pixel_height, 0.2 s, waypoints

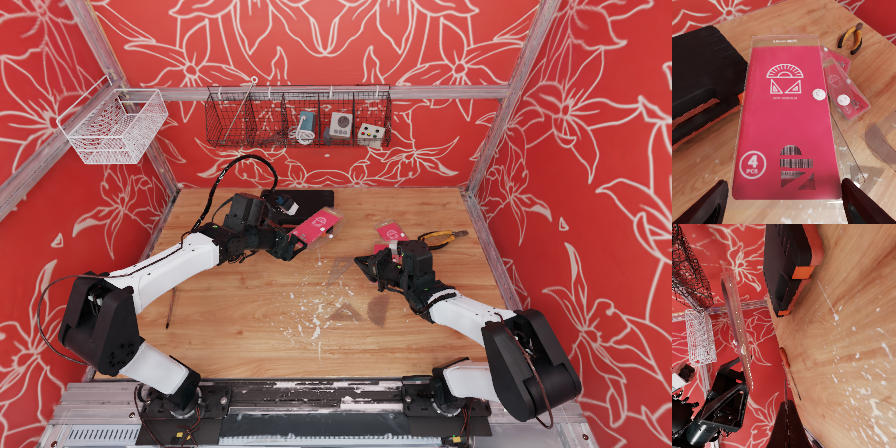R 59 698 496, -74 32 60, 19 94 -27, 1. L -120 666 543, 57 65 50, 74 -15 -65, 80. Camera 848, 0 74 67, 100 0 0

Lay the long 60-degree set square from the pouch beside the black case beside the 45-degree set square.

R347289088468511487499 L293240181500500500459
